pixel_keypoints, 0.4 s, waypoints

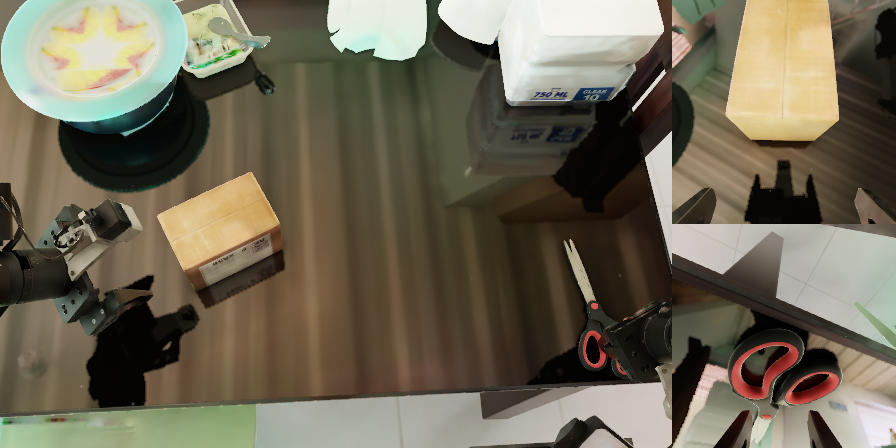R 366 148 836, -13 18 97, -88 43 -20, 38. L -257 50 793, 58 -5 81, 52 79 -32, 92. Camera 858, 4 -39 -92

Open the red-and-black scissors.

R841670498796657498763686498 L198577501312619499272504502
